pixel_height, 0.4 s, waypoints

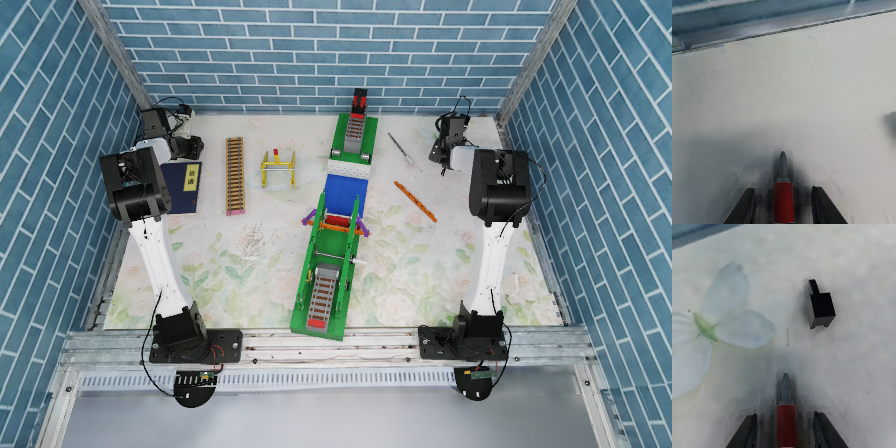R 371 871 747, 31 71 64, 90 1 -44, 36. L -414 871 769, 13 70 70, 98 2 -19, 36. Camera 890, 2 87 49, 100 -2 0

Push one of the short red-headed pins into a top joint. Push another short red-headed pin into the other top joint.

R449154019500500500496 L195145018499499500495
